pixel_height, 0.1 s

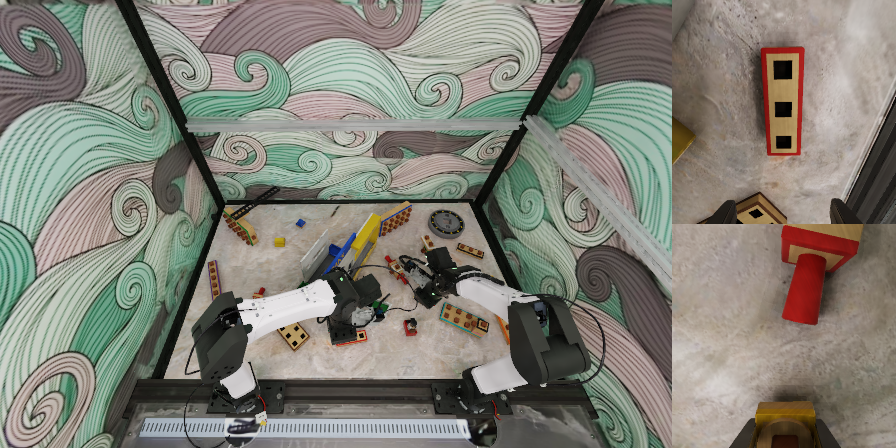R 276 848 402, -17 95 25, 77 -3 64, 30. L 7 773 262, 1 100 0, 18 0 -98, 52. Camera 876, -1 76 65, 100 1 0

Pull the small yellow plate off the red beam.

R421300018495500499470 L341331101500500500501
